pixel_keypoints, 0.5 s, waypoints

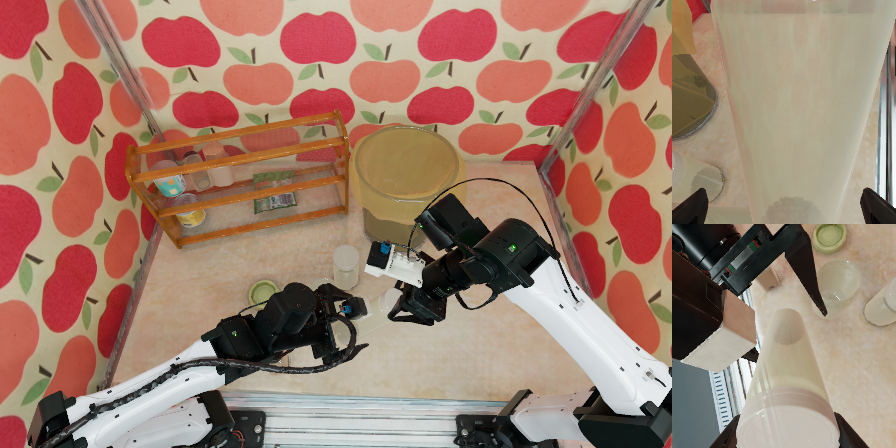R 108 137 665, -52 49 70, 27 -68 68, 54. L 33 188 739, 78 3 62, 27 88 -38, 95. Camera 919, -2 -57 -82

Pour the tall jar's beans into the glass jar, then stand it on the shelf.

R613575490558636500564595483 L467658502528688502508599503
